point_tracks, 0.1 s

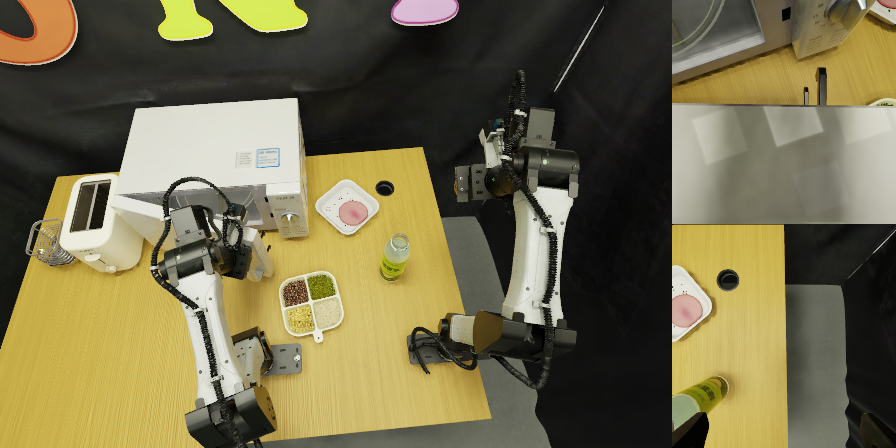R 301 -80 759, 0 -1 100, 100 -6 0, 94. L -216 73 822, 13 3 99, 97 21 -13, 39. Camera 954, -2 -47 -88
0: (508.1, 179.0, 0.639)
1: (453.4, 187.1, 0.759)
2: (508.3, 183.9, 0.759)
10: (215.7, 260.1, 0.703)
11: (252.4, 259.5, 0.818)
12: (227.8, 253.7, 0.826)

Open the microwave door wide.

10: (215.2, 258.3, 0.702)
11: (253.0, 258.2, 0.816)
12: (228.5, 251.9, 0.825)
